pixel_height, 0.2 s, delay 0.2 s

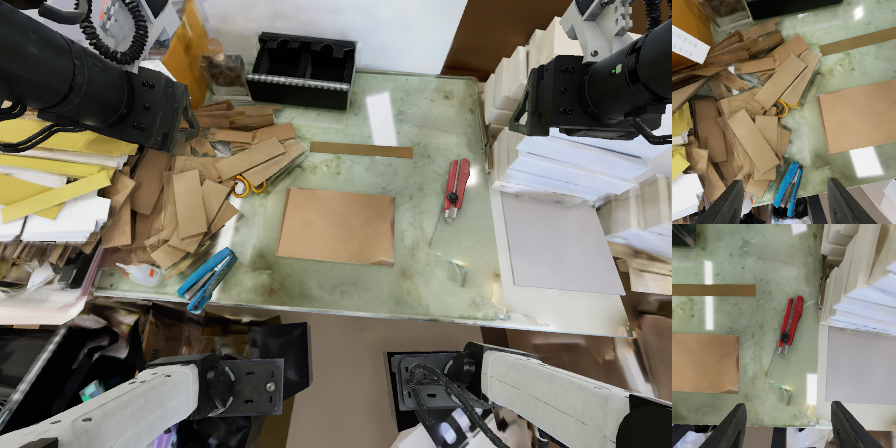R 251 286 253, 1 92 40, 100 1 -4, 59. L -196 278 247, 9 89 45, 96 5 -28, 56. Camera 569, 0 92 39, 100 0 0

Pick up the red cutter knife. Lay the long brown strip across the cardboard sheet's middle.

R522131248493506501499 L223119259500530500499
